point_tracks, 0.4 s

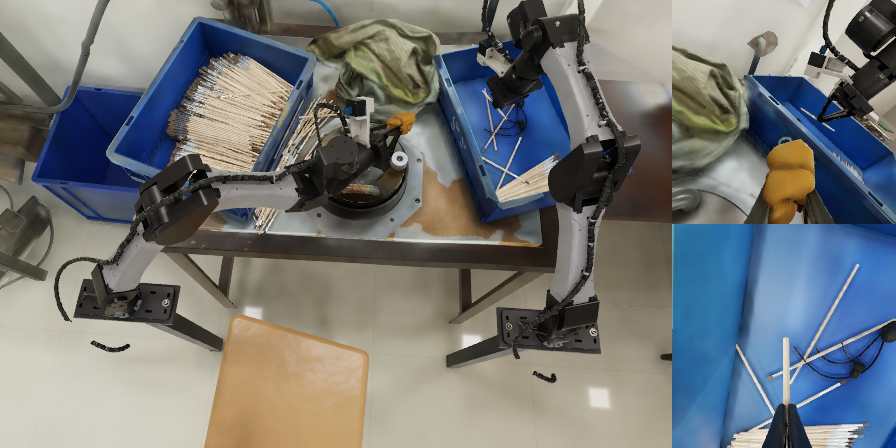R 355 -265 1027, -8 24 97, 88 -43 18, 3. L 120 -196 962, 71 -62 34, 64 34 -70, 21. Camera 992, 1 -36 -93
0: (523.6, 73.3, 0.911)
1: (493.4, 105.3, 1.025)
2: (502.1, 101.2, 1.030)
10: (353.8, 162.2, 0.920)
11: (401.6, 130.7, 0.947)
12: (387.0, 126.8, 0.976)

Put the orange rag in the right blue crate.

0: (505.7, 97.6, 1.003)
1: (482.0, 125.3, 1.118)
2: (489.6, 123.1, 1.120)
10: (353.2, 162.4, 0.911)
11: (400.4, 127.3, 0.933)
12: (387.7, 124.1, 0.959)
